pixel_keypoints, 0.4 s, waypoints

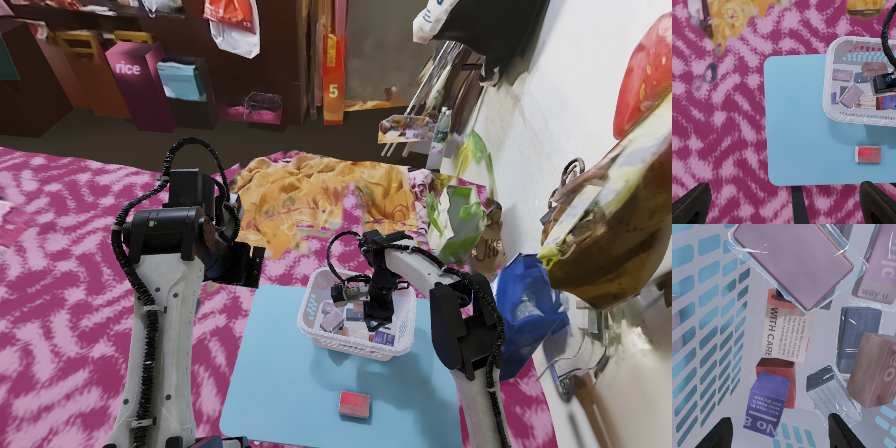R 88 237 905, -16 79 60, 1 -60 80, 59. L -187 80 641, 3 29 96, 99 11 -7, 94. Camera 934, 3 -68 -73

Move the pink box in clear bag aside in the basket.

R527581493517648495504617474 L371546500428572499364561500
